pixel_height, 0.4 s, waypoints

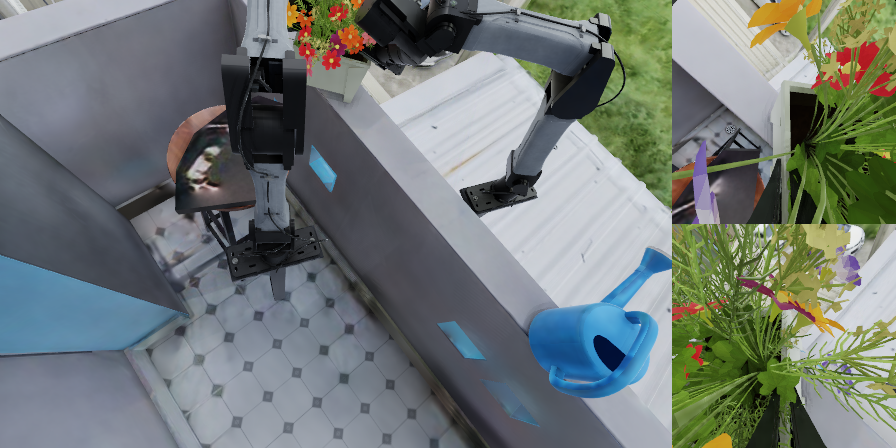R 151 521 593, -20 68 71, 90 41 -14, 9. L 6 518 627, 35 80 49, 93 -32 -15, 8. Camera 769, 14 93 34, 99 -15 0

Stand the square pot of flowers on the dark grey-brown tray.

R371040267500499501496 L300019267499498500495
